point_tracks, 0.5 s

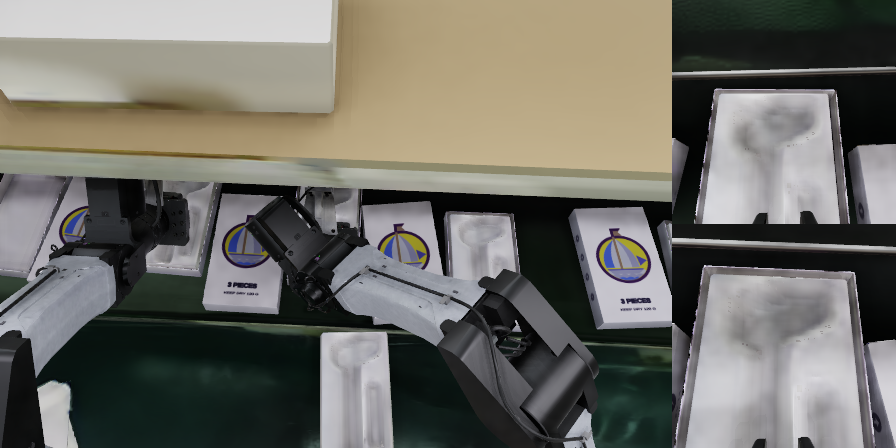R -15 13 895, 7 -27 96, 100 2 -7, 16. L -246 -33 877, 6 -34 94, 100 6 -5, 16. Camera 857, -1 -48 -88
0: (318.2, 258.5, 0.779)
1: (314.2, 232.2, 0.896)
2: (338.0, 232.7, 0.893)
10: (139.9, 229.7, 0.764)
11: (182.3, 202.5, 0.876)
12: (158.3, 201.0, 0.878)

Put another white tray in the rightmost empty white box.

0: (320.0, 302.1, 0.642)
1: (282.8, 258.2, 0.758)
2: (372.3, 262.7, 0.753)
10: (101.7, 274.5, 0.652)
11: (185.8, 240.6, 0.763)
12: (98.8, 235.1, 0.768)
